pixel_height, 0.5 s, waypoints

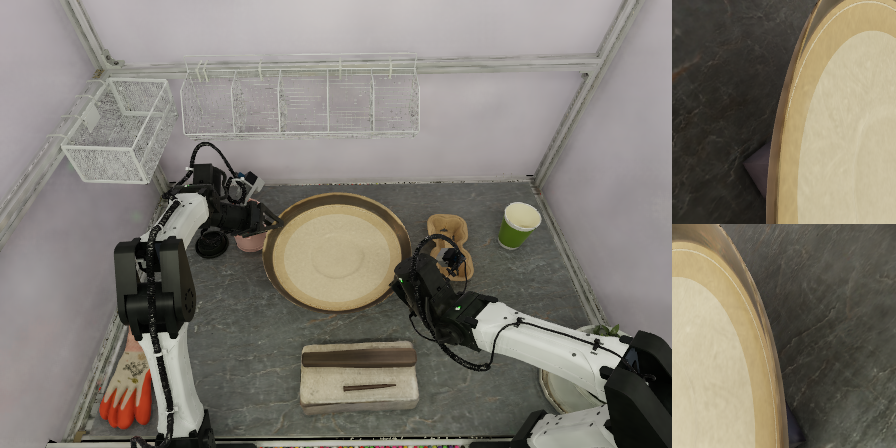R 139 733 443, -12 63 77, 67 62 -40, 39. L -163 735 598, 77 59 26, 64 -70 -32, 39. Camera 877, -1 78 63, 100 2 0

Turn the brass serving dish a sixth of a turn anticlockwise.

R401275130502494503499 L280223131503497502499
